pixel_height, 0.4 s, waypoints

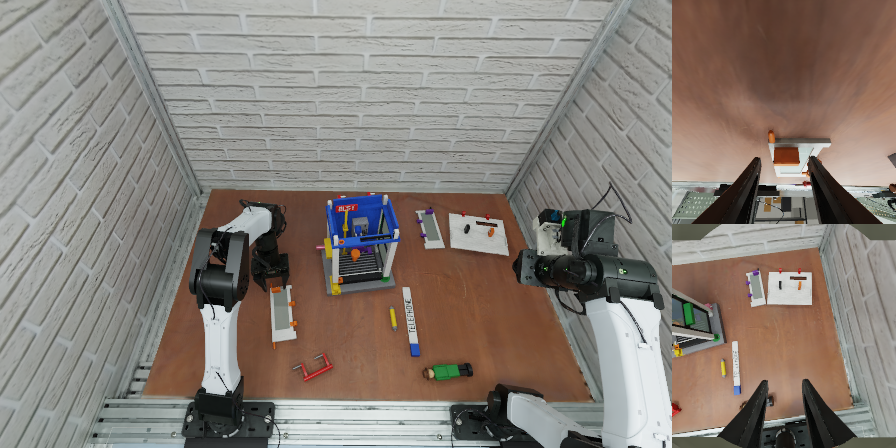R 411 606 365, 7 83 55, 99 1 -15, 34. L -172 867 457, 5 94 -34, 99 0 17, 47. Camera 897, 1 78 62, 100 -1 0

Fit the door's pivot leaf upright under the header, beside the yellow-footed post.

R527268291500499500501 L276288024500499500499
